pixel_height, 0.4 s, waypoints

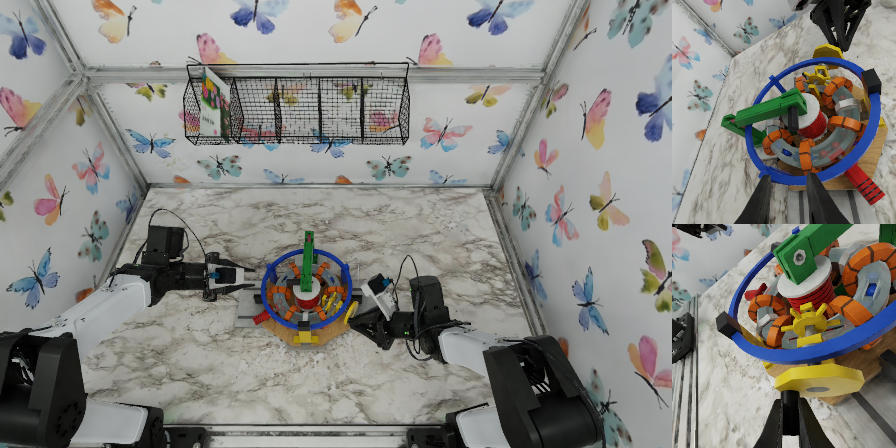R 48 795 356, -87 44 24, 44 45 77, 13. L -193 710 423, 86 44 24, -1 49 -87, 27. Camera 883, 0 78 63, 100 0 0

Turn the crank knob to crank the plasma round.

R357324070503500497494 L248278173500499500501
